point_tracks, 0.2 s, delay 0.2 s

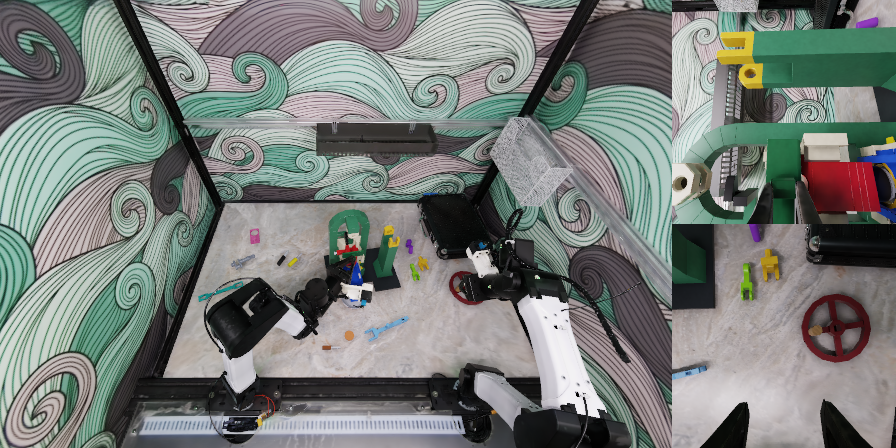R 376 172 766, -7 22 97, 99 -12 10, 50. L 48 114 851, 57 -65 51, -1 61 79, 15. Camera 887, 0 -64 -76
0: (498.8, 285.7, 0.649)
1: (459.0, 287.4, 0.763)
2: (482.7, 283.9, 0.770)
10: (329.0, 290.6, 0.790)
11: (351.2, 263.7, 0.865)
12: (351.8, 257.9, 0.837)

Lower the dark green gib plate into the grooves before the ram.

0: (498.8, 285.7, 0.649)
1: (459.0, 287.4, 0.763)
2: (482.6, 283.9, 0.770)
10: (328.5, 290.7, 0.793)
11: (350.9, 262.7, 0.862)
12: (351.2, 259.4, 0.846)
